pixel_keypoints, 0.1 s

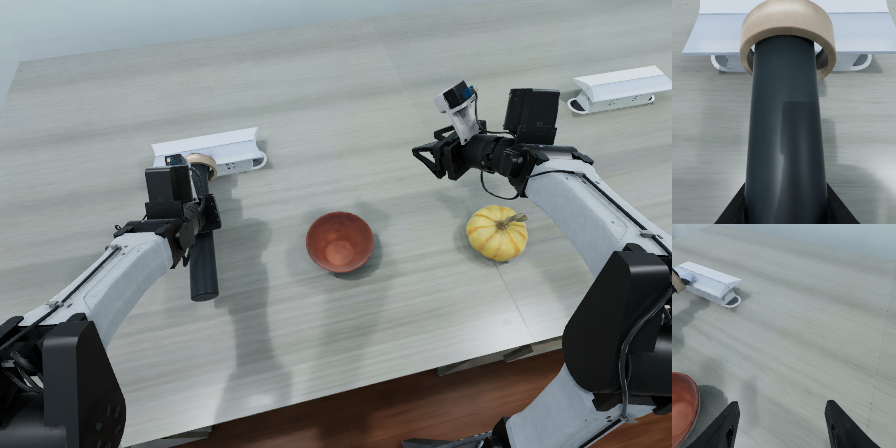R 177 -153 658, -60 -30 74, 73 -58 37, 63. L -287 -31 727, -17 -21 96, 97 -20 13, 45. Camera 701, 0 -52 -86

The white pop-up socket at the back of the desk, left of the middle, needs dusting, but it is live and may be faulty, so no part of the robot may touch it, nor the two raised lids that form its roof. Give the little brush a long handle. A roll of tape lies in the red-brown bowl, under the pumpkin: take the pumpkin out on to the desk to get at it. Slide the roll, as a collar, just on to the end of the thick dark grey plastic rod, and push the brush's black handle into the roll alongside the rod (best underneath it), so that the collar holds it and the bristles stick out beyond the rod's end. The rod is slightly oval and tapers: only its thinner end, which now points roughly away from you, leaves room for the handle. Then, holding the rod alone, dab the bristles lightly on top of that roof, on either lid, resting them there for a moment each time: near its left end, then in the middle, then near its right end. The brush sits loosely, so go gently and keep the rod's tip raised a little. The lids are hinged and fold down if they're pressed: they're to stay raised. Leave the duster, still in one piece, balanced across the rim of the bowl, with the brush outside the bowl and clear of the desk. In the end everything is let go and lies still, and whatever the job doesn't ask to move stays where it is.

R650394500577398498607364501 L346484470366464469356466477
